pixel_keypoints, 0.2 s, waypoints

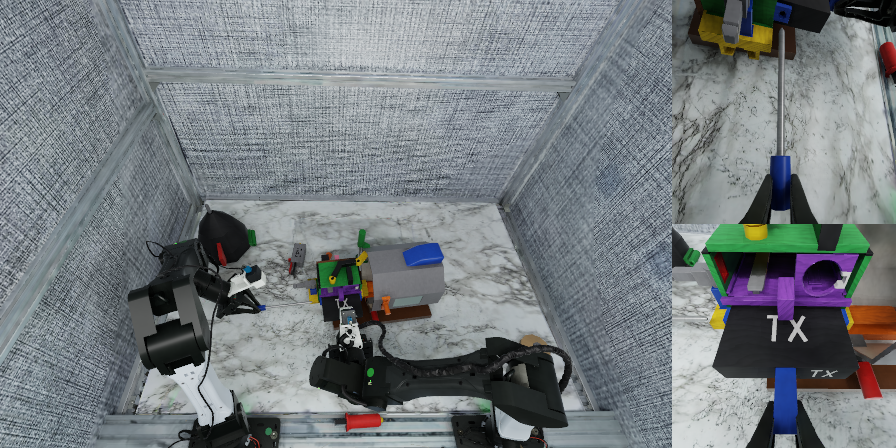R 24 266 814, -12 -36 93, 99 -10 10, 14. L -208 216 841, 72 49 49, 13 60 -79, 13. Camera 900, 3 -63 -78

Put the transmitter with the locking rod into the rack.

R517707507505655507513653505 L379597500420629506421619494
